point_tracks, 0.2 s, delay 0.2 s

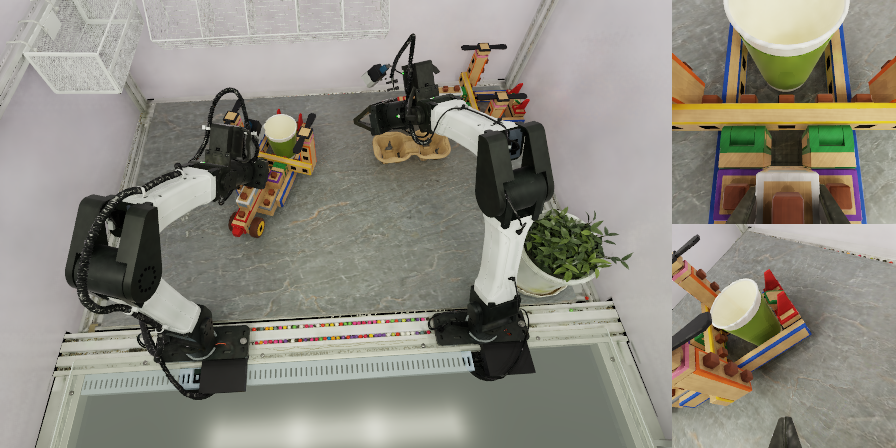R 55 -256 910, -77 -6 63, 60 -41 69, 0. L -189 -138 912, 22 -22 95, 96 24 -16, 31. Camera 844, -2 -47 -88
0: (401.4, 114.0, 0.835)
1: (356.2, 121.2, 0.903)
2: (360.6, 119.5, 0.917)
10: (237.0, 172.3, 0.798)
11: (269.5, 170.4, 0.908)
12: (250.3, 165.9, 0.916)

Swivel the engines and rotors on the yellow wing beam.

0: (381.9, 119.3, 0.867)
1: (334.3, 125.5, 0.911)
2: (337.3, 122.7, 0.926)
10: (237.0, 171.6, 0.797)
11: (263.8, 168.3, 0.909)
12: (256.4, 166.5, 0.913)
